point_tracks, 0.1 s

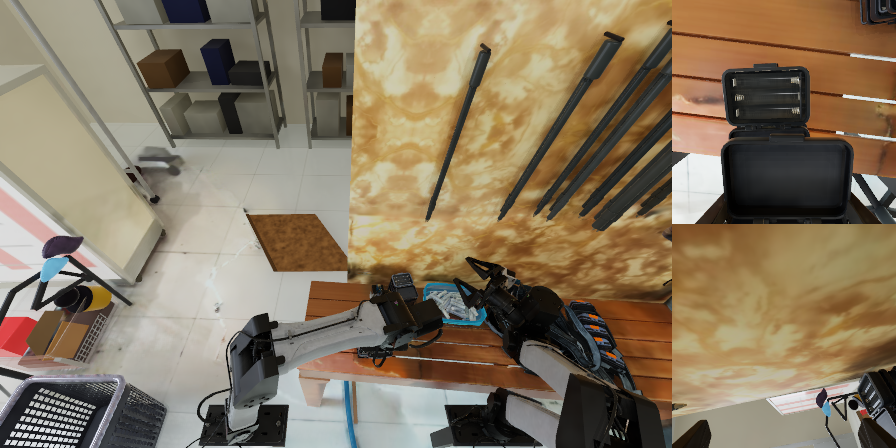R 358 133 748, -55 -57 61, -11 77 63, 87. L 107 291 684, -1 46 89, 100 -3 3, 61. Camera 854, -2 -67 -74
0: (504.2, 303.9, 0.676)
1: (472.2, 258.4, 0.715)
2: (456.6, 283.7, 0.782)
10: (386.6, 333.6, 0.577)
11: (393.9, 337.4, 0.685)
12: (362.2, 338.7, 0.683)

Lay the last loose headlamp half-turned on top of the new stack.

0: (504.2, 304.0, 0.675)
1: (472.2, 258.4, 0.715)
2: (456.6, 283.7, 0.782)
10: (382.4, 332.6, 0.565)
11: (388.2, 335.5, 0.674)
12: (360.2, 337.5, 0.671)
